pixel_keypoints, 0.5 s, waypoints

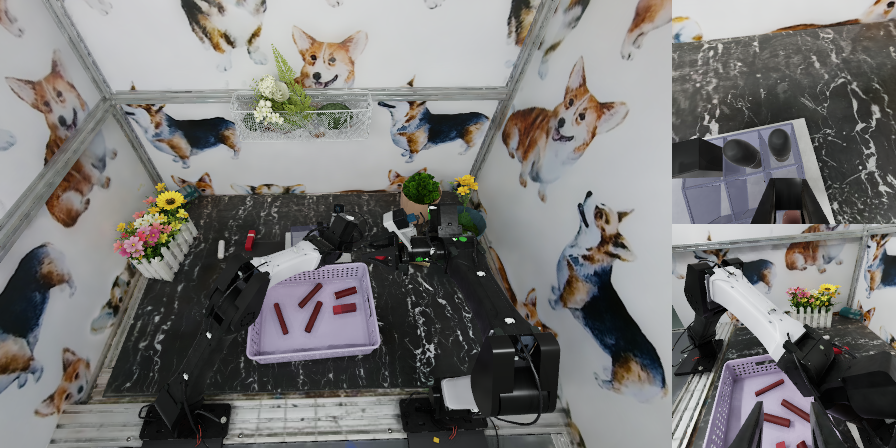R 72 61 726, -99 6 15, 6 -73 68, 32. L 6 35 1033, 9 -20 97, 99 10 -8, 16. Camera 889, 0 -64 -77

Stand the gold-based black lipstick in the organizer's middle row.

R585536500531551503531529496 L498530497509516497494513498
